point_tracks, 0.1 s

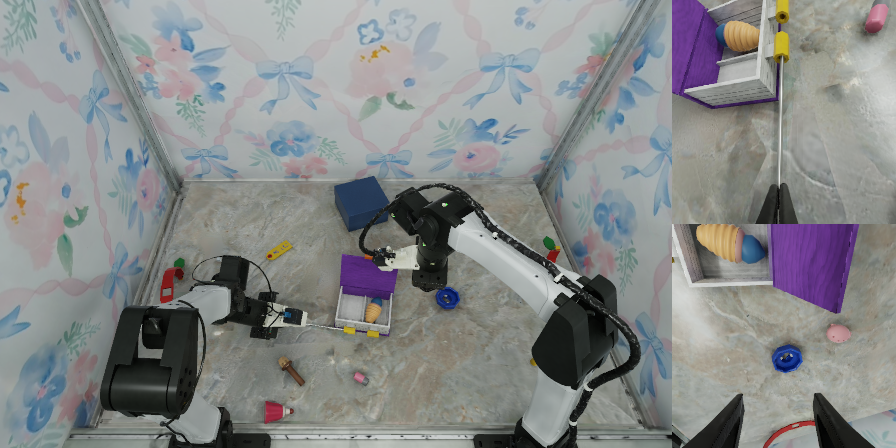R 195 113 834, 11 50 86, 17 -86 48, 50. L -97 226 895, 73 34 60, -15 93 -34, 3. Camera 881, 0 -62 -78
0: (432.8, 252.1, 0.731)
1: (426.0, 292.2, 0.817)
2: (427.8, 262.0, 0.851)
10: (249.1, 311.5, 0.823)
11: (293.1, 327.1, 0.891)
12: (294.9, 317.0, 0.898)

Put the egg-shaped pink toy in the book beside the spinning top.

0: (435.1, 242.7, 0.735)
1: (423.9, 281.5, 0.825)
2: (434.3, 253.2, 0.853)
10: (249.2, 311.4, 0.823)
11: (293.3, 326.4, 0.891)
12: (294.9, 317.6, 0.898)
